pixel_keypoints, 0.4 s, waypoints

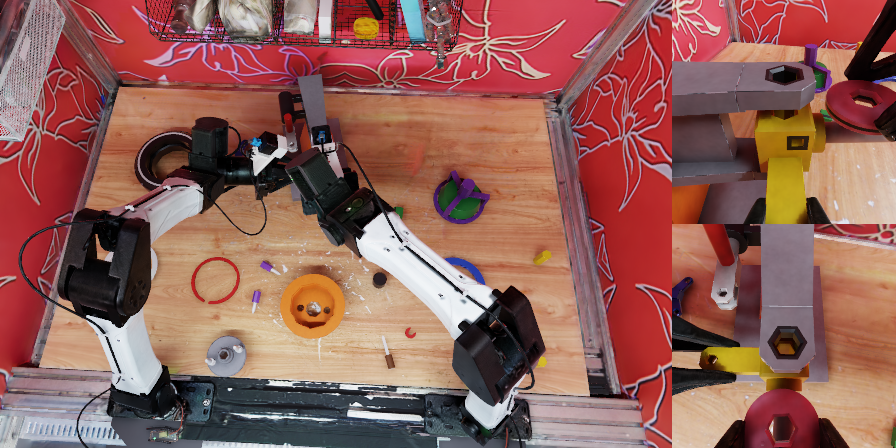R -19 -85 809, -11 -38 92, 99 -16 5, 41. L -77 -109 869, 95 -3 30, 15 91 -38, 20. Camera 890, -1 -38 -93

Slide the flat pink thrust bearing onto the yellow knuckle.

R496462500485432501495430499 L404421500463428504463415496
